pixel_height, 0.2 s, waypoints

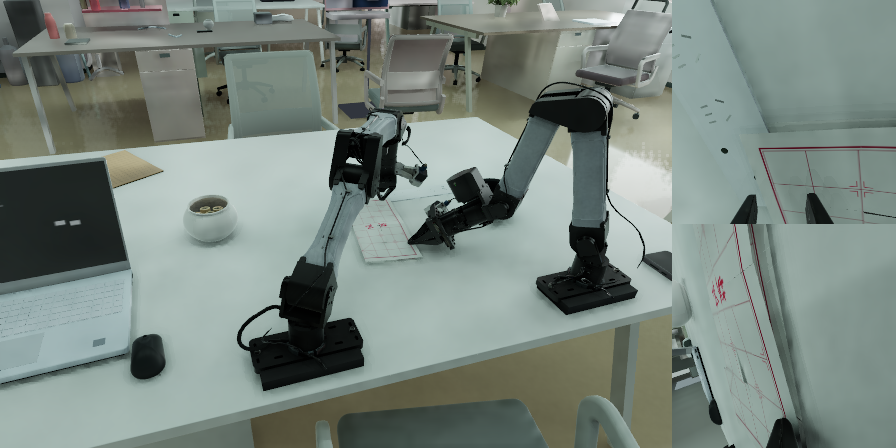R 196 617 916, -82 57 12, 56 82 -9, 0. L 136 588 1116, 1 96 29, -7 29 -95, 31. Camera 631, 0 53 85, 100 -1 0

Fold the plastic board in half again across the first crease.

R415229048500500499500 L382192045501501500499
